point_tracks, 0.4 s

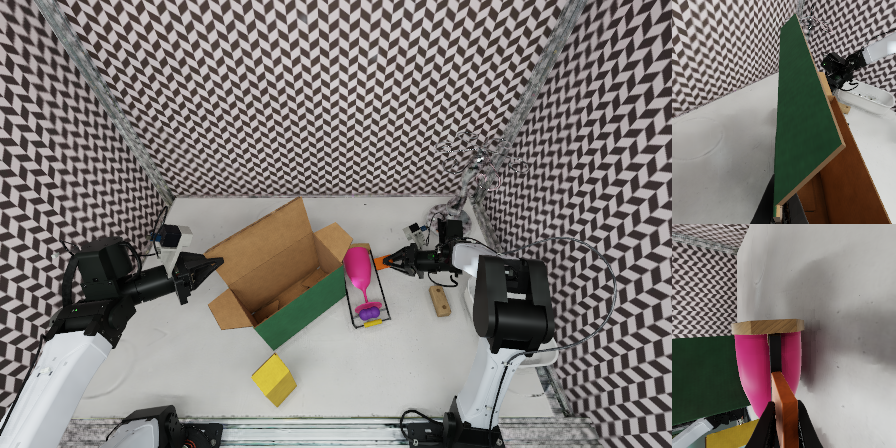R 149 109 843, -87 9 49, 47 49 74, 15. L -248 78 616, 80 -26 55, 59 53 -61, 4. Camera 797, -1 -64 -77
0: (431.4, 261.0, 0.784)
1: (386.1, 259.7, 0.830)
2: (390.2, 264.6, 0.856)
10: (151.2, 282.7, 0.550)
11: (218.8, 264.9, 0.609)
12: (214.8, 258.0, 0.623)

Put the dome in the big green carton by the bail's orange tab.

0: (437.2, 251.0, 0.749)
1: (391.1, 251.5, 0.806)
2: (393.8, 254.3, 0.820)
10: (151.3, 282.2, 0.553)
11: (218.3, 263.7, 0.611)
12: (215.1, 258.0, 0.623)
